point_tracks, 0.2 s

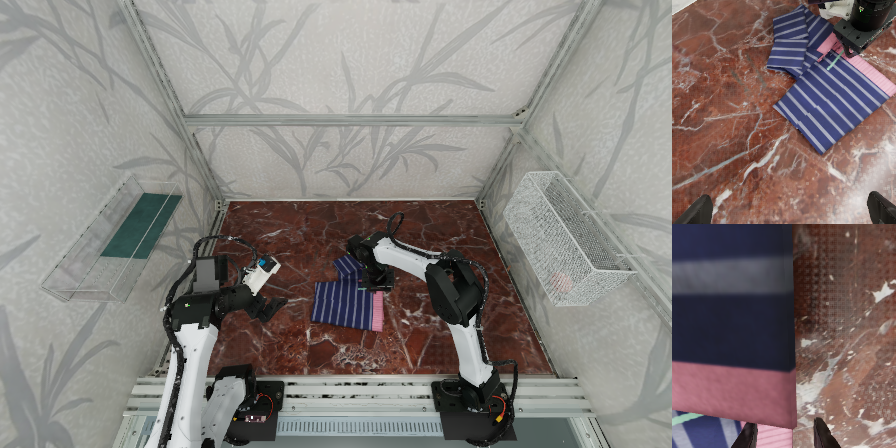R 151 225 925, 23 65 72, 97 -6 -25, 31. L -168 173 731, 54 3 84, 70 54 -46, 93. Camera 887, -1 -63 -77
0: (376.5, 272.1, 0.839)
1: (373.2, 290.9, 0.932)
2: (388.7, 290.8, 0.919)
10: (234.5, 298.2, 0.630)
11: (285.9, 303.8, 0.705)
12: (260.7, 275.9, 0.757)

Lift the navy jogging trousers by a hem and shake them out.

0: (376.5, 272.6, 0.840)
1: (375.8, 291.3, 0.931)
2: (385.9, 291.3, 0.922)
